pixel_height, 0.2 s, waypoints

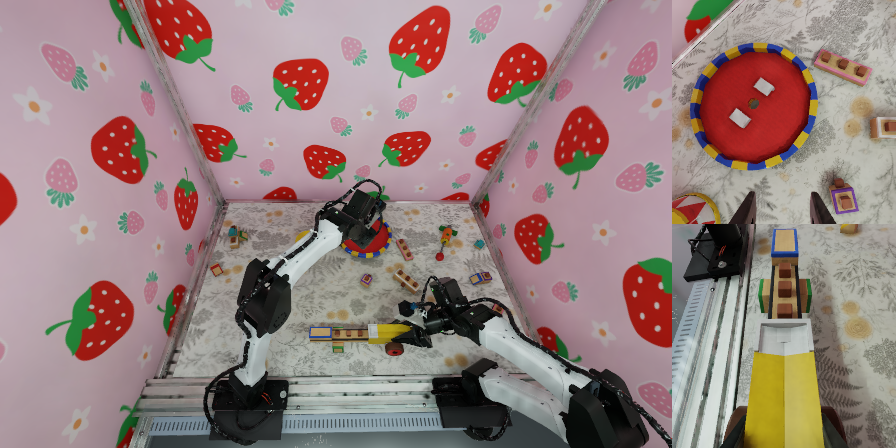R 176 783 249, -84 53 -7, 2 15 99, 38. L 103 705 537, 36 80 49, 70 12 -70, 31. Camera 904, 1 78 63, 100 -2 0

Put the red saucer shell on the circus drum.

R394337102514498500462 L373237172492515490499
